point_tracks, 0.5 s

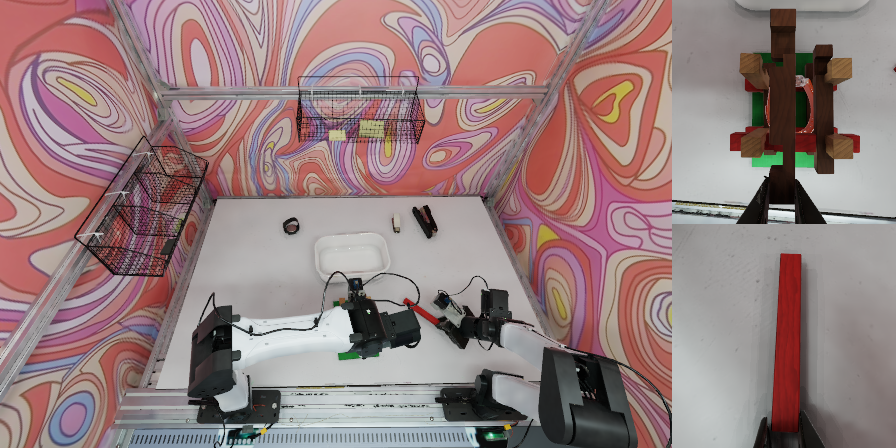R 311 297 882, -50 19 84, 62 -60 50, 15. L 51 253 724, -3 21 98, 100 -8 5, 15. Camera 885, 0 -64 -77
0: (476.3, 327.6, 0.781)
1: (437.3, 327.8, 0.873)
2: (442.5, 318.8, 0.891)
10: (362.7, 334.7, 0.607)
11: (363.9, 326.3, 0.725)
12: (349.8, 327.7, 0.723)

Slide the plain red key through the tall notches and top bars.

0: (476.2, 327.6, 0.781)
1: (438.4, 325.7, 0.877)
2: (441.4, 320.6, 0.887)
10: (361.7, 338.5, 0.629)
11: (359.9, 330.0, 0.746)
12: (352.1, 330.9, 0.745)
